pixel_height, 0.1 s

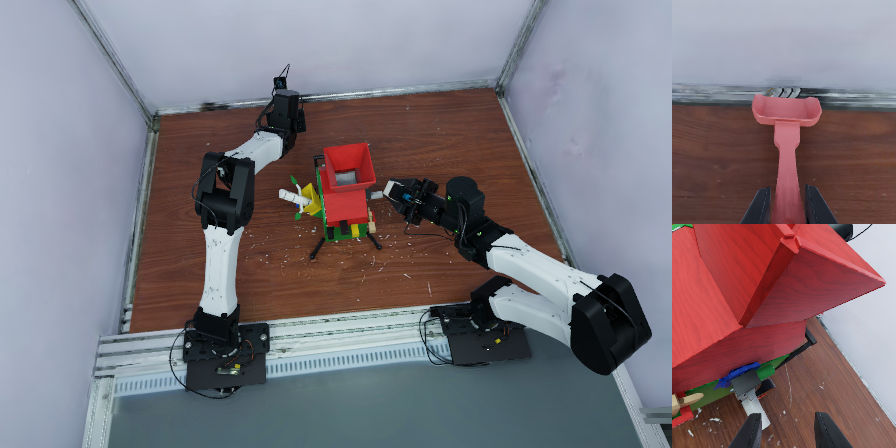R 114 752 480, -72 27 63, 43 -54 72, 29. L -159 840 798, -10 52 85, 99 -1 12, 18. Camera 936, -2 89 46, 100 2 0

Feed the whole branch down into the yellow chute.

R392189184500500500499 L287114094497500500482
